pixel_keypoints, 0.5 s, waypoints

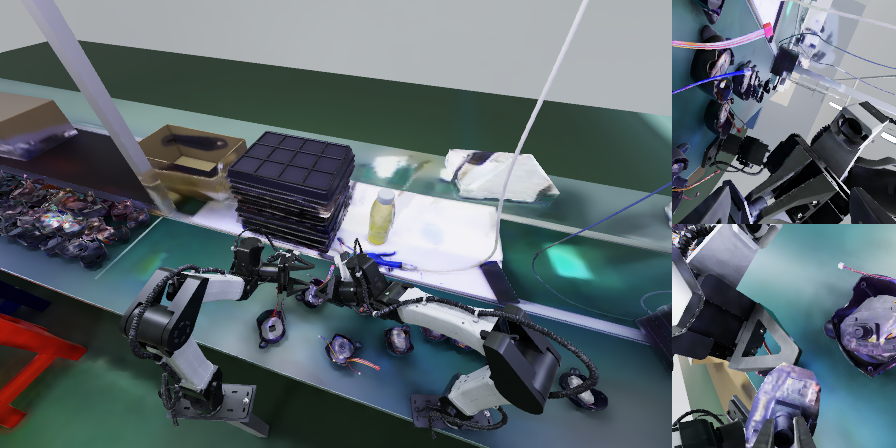R -44 194 751, -78 15 61, 60 43 67, 11. L -78 153 777, 99 10 6, 11 -89 -44, 67. Camera 831, 2 -68 -73

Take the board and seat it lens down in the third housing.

R538604524497583495499589486 L436575486478560480478595471
